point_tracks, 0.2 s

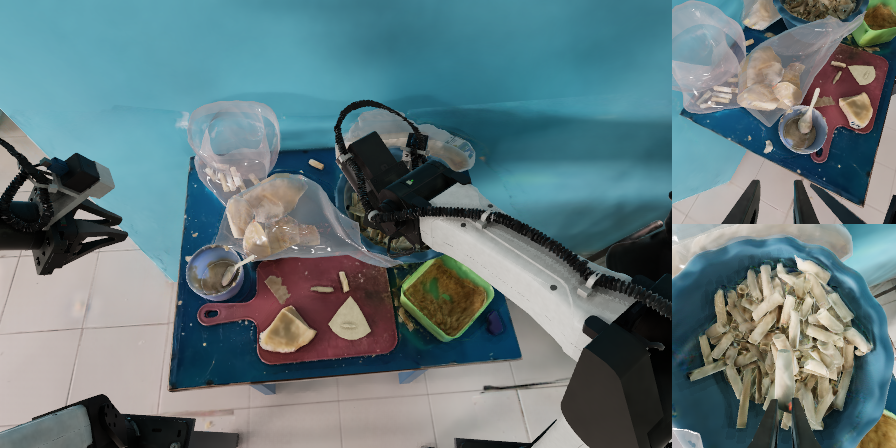R 113 -23 682, 21 -6 98, 96 21 -20, 10. L -300 6 558, 61 3 79, 47 78 -40, 23. Camera 735, 0 -46 -89
0: (399.5, 212.1, 0.565)
1: (395.2, 208.3, 0.685)
2: (413.0, 212.0, 0.679)
10: (3.7, 225.3, 0.463)
11: (118.7, 241.0, 0.549)
12: (110.5, 215.8, 0.566)

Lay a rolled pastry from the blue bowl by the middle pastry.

0: (400.5, 215.3, 0.542)
1: (388.5, 213.5, 0.663)
2: (406.0, 215.7, 0.660)
10: (3.8, 225.4, 0.463)
11: (118.8, 241.3, 0.549)
12: (110.5, 215.8, 0.566)
